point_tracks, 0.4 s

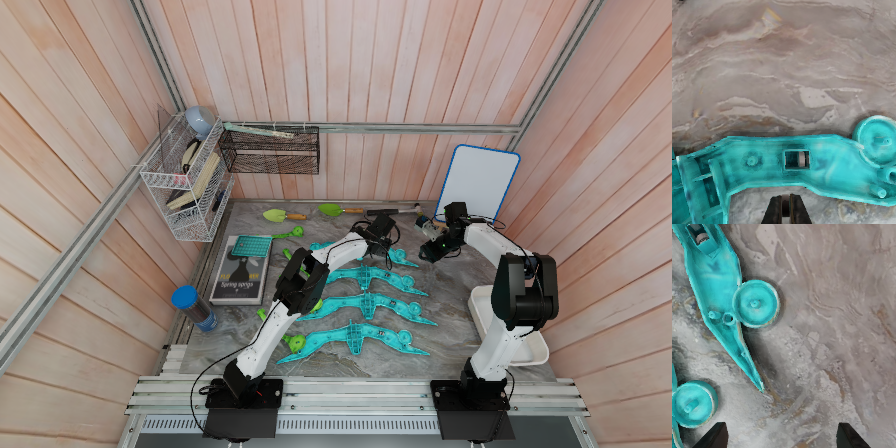R 323 98 960, -25 36 90, 79 -46 40, 58. L 158 80 1015, 28 12 95, 91 28 -31, 4. Camera 886, 1 -65 -76
0: (448.4, 241.7, 0.852)
1: (420.0, 257.4, 0.945)
2: (434.5, 246.5, 0.976)
10: (373.3, 244.0, 0.900)
11: (381.3, 246.5, 1.011)
12: (375.1, 244.5, 1.018)

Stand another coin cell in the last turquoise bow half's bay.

0: (448.4, 241.8, 0.852)
1: (419.9, 257.5, 0.945)
2: (434.5, 246.5, 0.976)
10: (374.2, 243.6, 0.911)
11: (382.0, 245.0, 1.022)
12: (376.4, 243.2, 1.029)
